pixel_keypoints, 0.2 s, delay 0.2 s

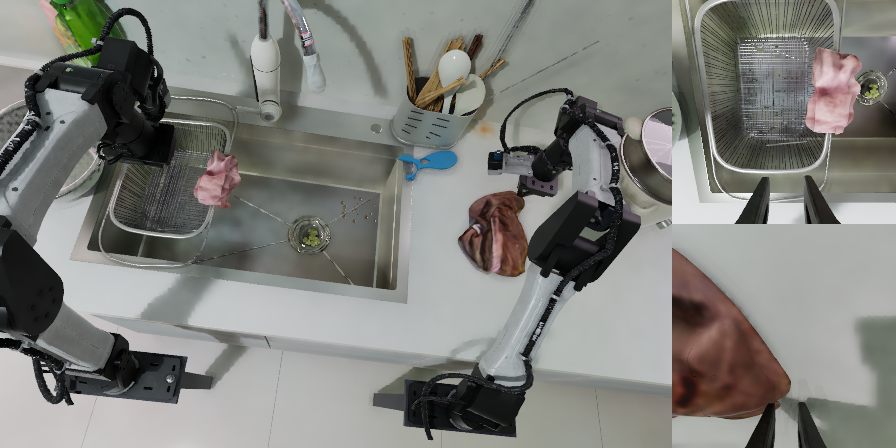R 425 -79 942, -9 38 92, 25 -88 39, 16. L -318 -118 739, -7 18 98, 99 14 5, 24. Camera 819, 10 -37 -92

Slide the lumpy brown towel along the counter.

R716406495685452500686441493 L296362500
